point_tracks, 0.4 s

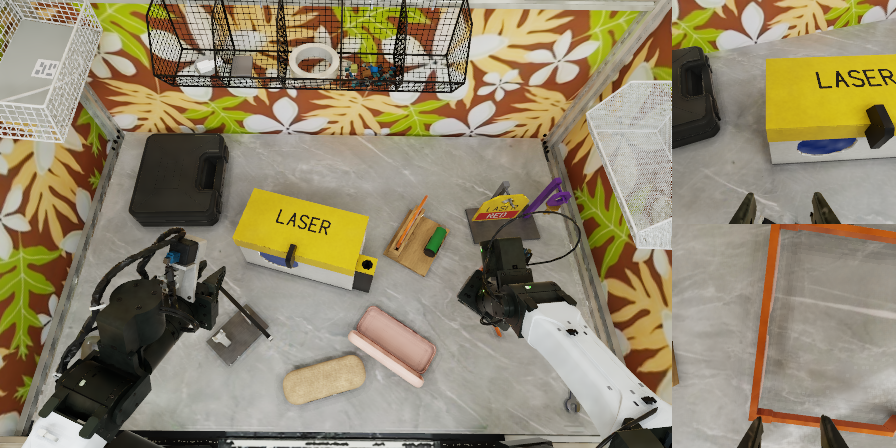R 285 149 795, 9 15 98, 80 58 -16, 35. L -207 77 660, 27 -51 81, 95 29 -13, 32. Camera 834, 1 -46 -89
0: (497.2, 300.6, 0.677)
1: (466.7, 290.1, 0.800)
2: (490.1, 306.8, 0.791)
10: (166.9, 321.8, 0.563)
11: (225.8, 275.1, 0.657)
12: (197.3, 265.4, 0.664)

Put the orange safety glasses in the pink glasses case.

0: (485.6, 284.6, 0.700)
1: (462.3, 274.6, 0.823)
2: (482.4, 293.0, 0.812)
10: (166.9, 321.9, 0.563)
11: (225.8, 275.1, 0.657)
12: (197.4, 265.5, 0.664)
